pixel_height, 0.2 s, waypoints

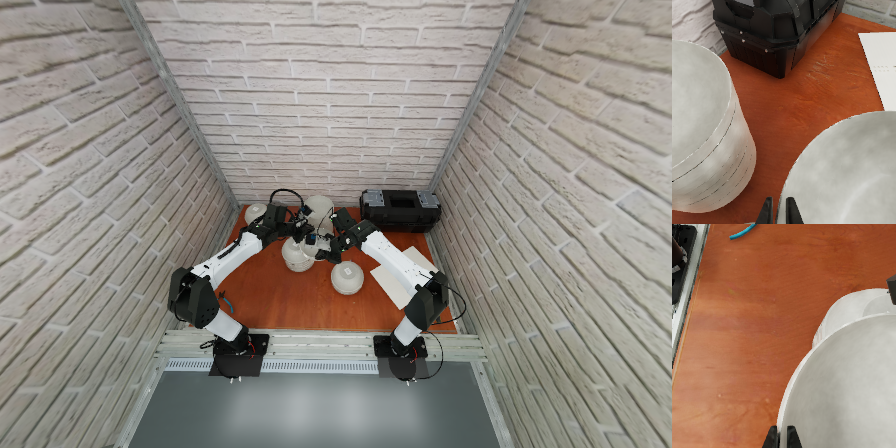R -60 636 365, -70 72 -2, -6 -3 100, 5. L -97 640 505, 71 54 46, 54 1 -84, 6. Camera 877, 1 77 64, 100 -1 0

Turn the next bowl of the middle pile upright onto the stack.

R319257242499500499519 L312229237500500500494
